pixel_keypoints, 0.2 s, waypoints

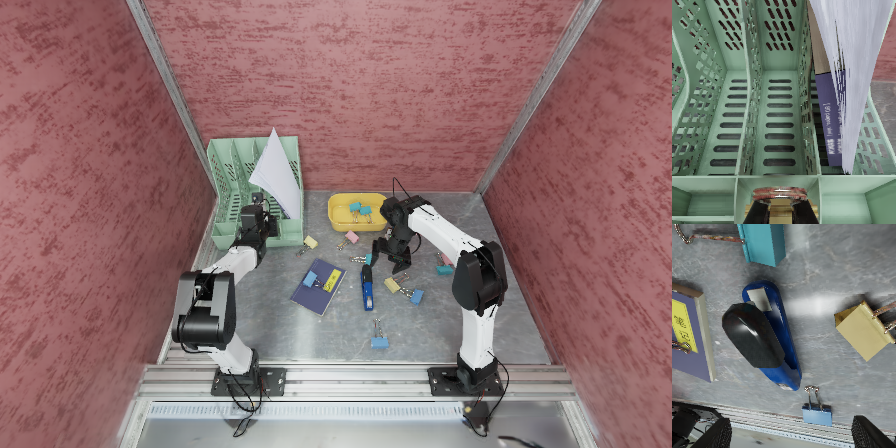R 151 140 871, -29 77 57, 95 31 6, 73. L -242 -22 944, -6 -40 91, 100 -5 4, 15. Camera 886, 1 -61 -79

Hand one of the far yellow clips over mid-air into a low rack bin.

R564526486539556512563571490 L423511498433487497426488498
